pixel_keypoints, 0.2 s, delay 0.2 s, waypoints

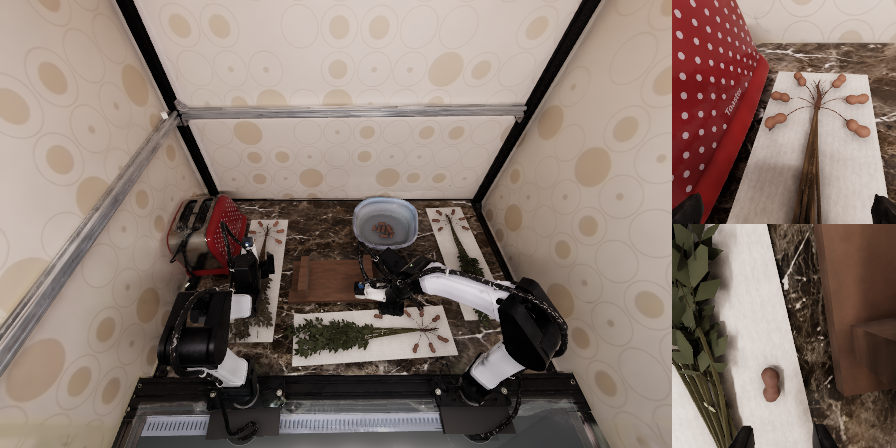R 144 257 859, -24 58 78, 16 -77 62, 33. L -284 113 941, -22 -42 88, 97 -8 21, 95. Camera 896, 0 -64 -77

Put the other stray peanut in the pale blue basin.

R562602497545640491545611499 L416580500
